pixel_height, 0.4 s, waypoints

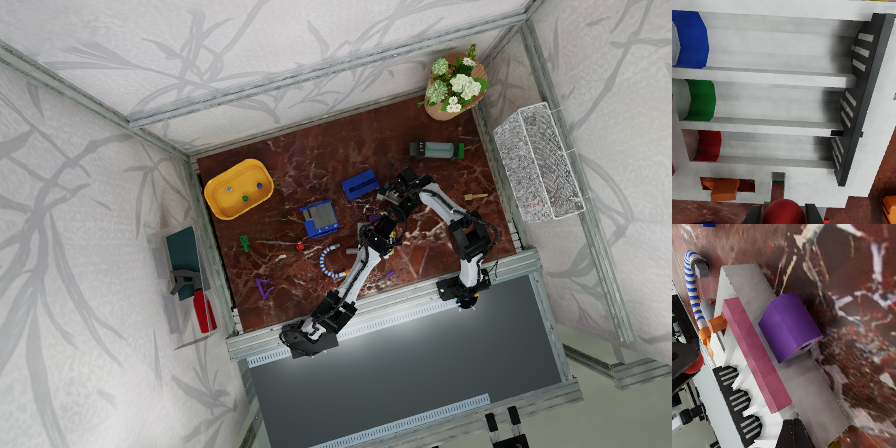R 197 1339 76, -56 63 -54, 46 78 43, 0. L 113 1314 -8, -2 100 0, 10 1 -100, 21. Camera 1378, 0 100 5, 100 0 0

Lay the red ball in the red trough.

R388221037502499499500 L373242057500506497495
